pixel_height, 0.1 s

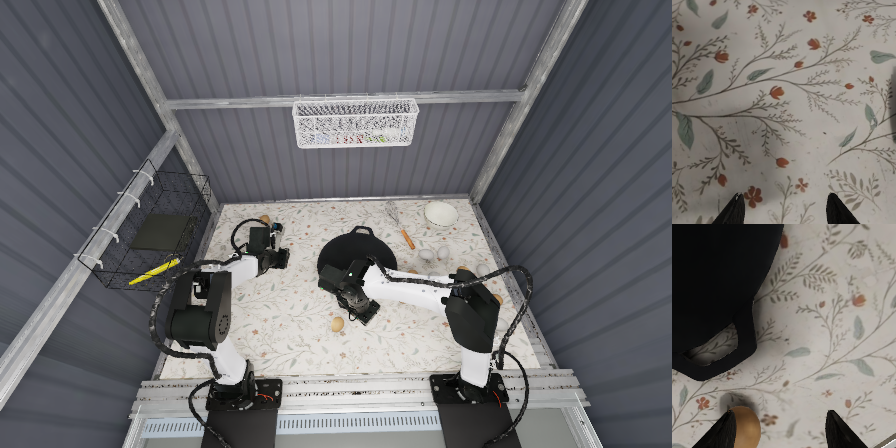R 61 807 332, 12 98 13, 73 0 -68, 54. L -209 821 548, 18 77 62, 97 -5 -23, 50. Camera 890, -1 77 64, 100 2 0

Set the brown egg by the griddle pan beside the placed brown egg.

R367307085503509505501 L288263075504506496499
